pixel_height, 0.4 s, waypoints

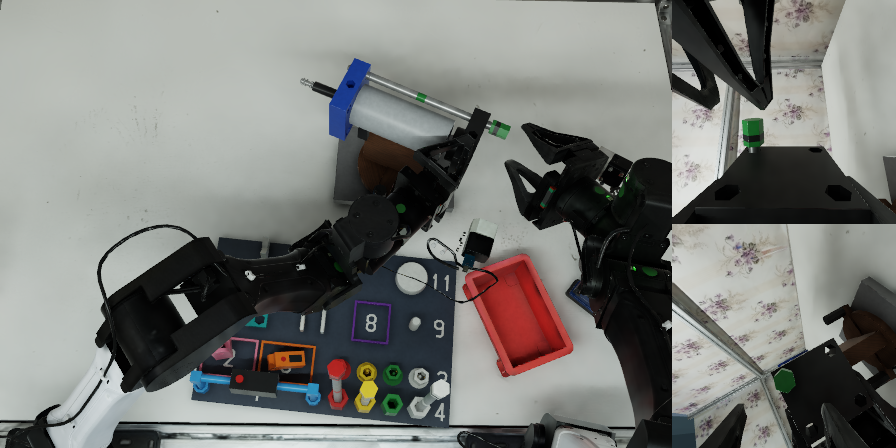R 243 795 390, -52 29 80, -21 87 -45, 52. L 169 835 395, 71 0 70, -1 100 1, 79. Camera 990, 1 94 34, 100 -1 0

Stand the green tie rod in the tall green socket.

R519148187500500500501 L459160155500500500459
